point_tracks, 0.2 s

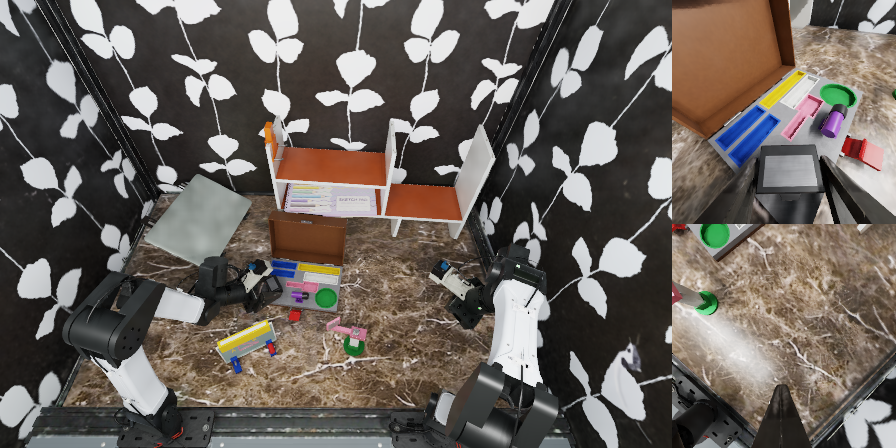R 269 199 791, -31 36 88, 71 -53 46, 0. L -180 177 947, 76 -4 65, 50 67 -55, 64. Camera 882, 2 -65 -76
0: (484.9, 300.1, 0.686)
1: (447.1, 310.8, 0.787)
2: (451.7, 305.3, 0.796)
10: (231.9, 293.6, 0.869)
11: (278.5, 298.0, 0.924)
12: (266.9, 275.2, 0.970)

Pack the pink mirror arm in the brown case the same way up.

10: (229.5, 295.9, 0.865)
11: (276.0, 301.5, 0.921)
12: (264.2, 279.3, 0.969)
